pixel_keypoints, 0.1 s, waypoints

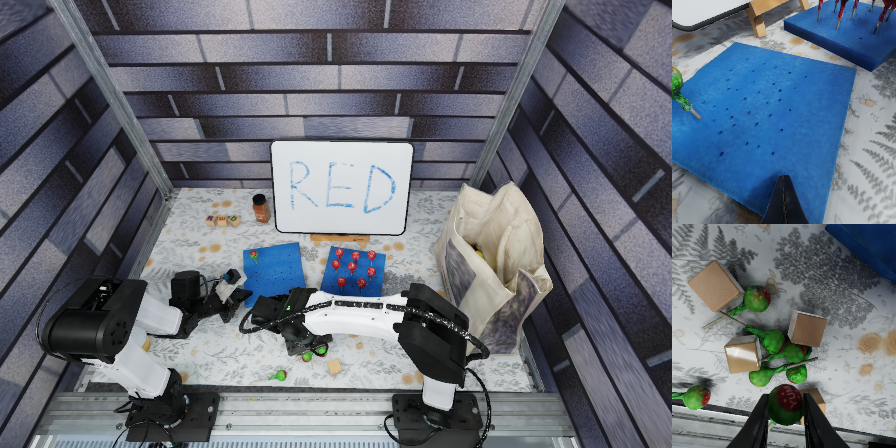R -59 286 789, 5 47 88, 95 -30 11, 26. L -254 202 928, 68 -10 73, 60 64 -47, 0. Camera 873, 0 -64 -77

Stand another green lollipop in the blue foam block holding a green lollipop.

R470646475464644492471638491 L373626501415615503411607503
